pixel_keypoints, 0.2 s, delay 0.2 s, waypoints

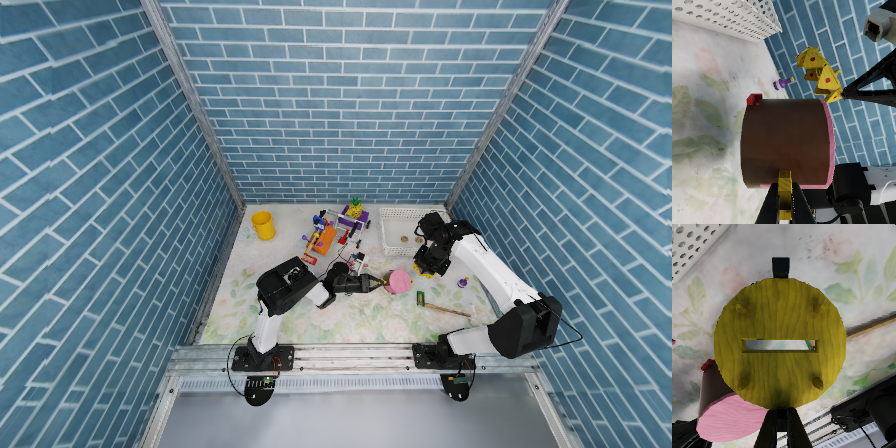R 311 166 774, -1 59 81, 76 53 -38, 10. L 167 223 824, 98 1 22, 21 -29 -93, 8. Camera 864, 1 -65 -76

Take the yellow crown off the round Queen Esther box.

R599546500584567498589572503 L512590496544589501542585487
